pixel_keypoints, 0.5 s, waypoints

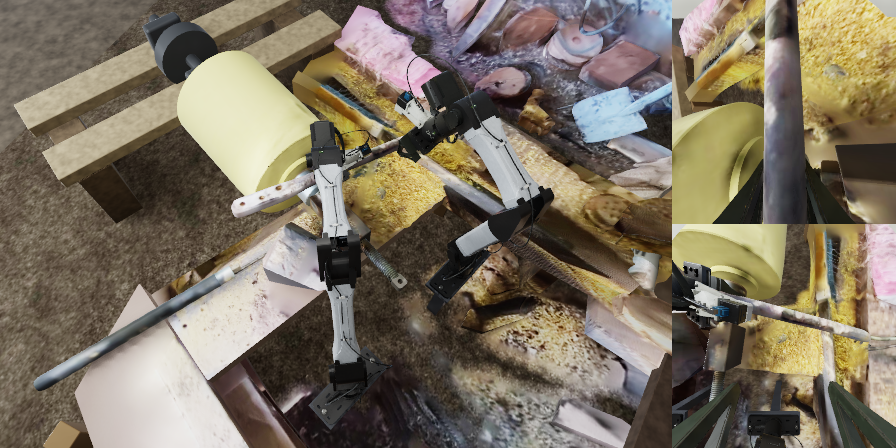R 198 -210 1132, -35 11 93, 70 -63 34, 92. L 2 -157 1273, 17 -3 98, 43 90 -5, 35. Camera 1208, 0 -48 -88

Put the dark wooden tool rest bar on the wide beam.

R603356500 L485406426497408433493399429
